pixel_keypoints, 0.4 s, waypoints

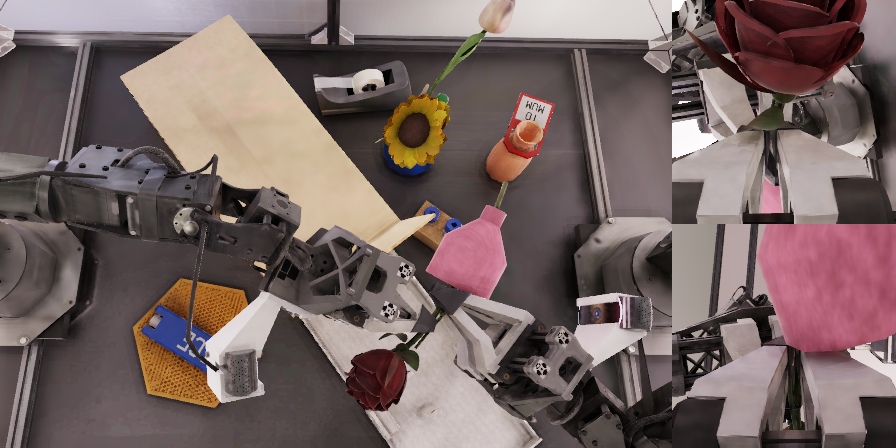R 97 73 455, -74 -68 3, -16 22 96, 0. L 74 85 443, 83 46 31, -38 7 92, 0. Camera 773, 1 -30 -95

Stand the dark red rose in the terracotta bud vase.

R710762499 L467555500570642532602653465
